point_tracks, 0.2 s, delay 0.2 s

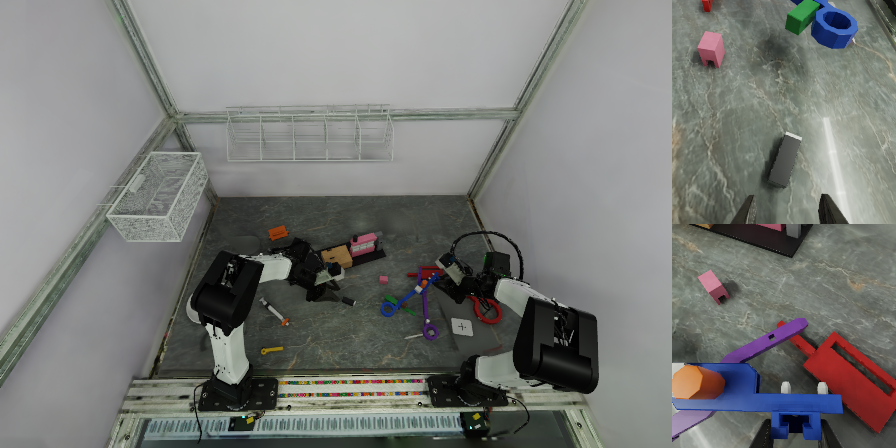R 338 188 887, -53 7 85, 69 -54 48, 26. L -1 224 878, 81 47 36, -5 66 -75, 38. Camera 871, 1 -64 -77
0: (474.9, 286.4, 0.786)
1: (435.9, 286.3, 0.876)
2: (443.1, 277.2, 0.898)
10: (304.4, 278.6, 0.835)
11: (335.3, 301.3, 0.857)
12: (336.3, 286.0, 0.900)

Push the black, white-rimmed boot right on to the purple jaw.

0: (474.9, 286.4, 0.786)
1: (436.9, 285.1, 0.879)
2: (442.2, 278.4, 0.896)
10: (305.5, 274.3, 0.857)
11: (333.0, 301.5, 0.864)
12: (338.8, 286.0, 0.901)
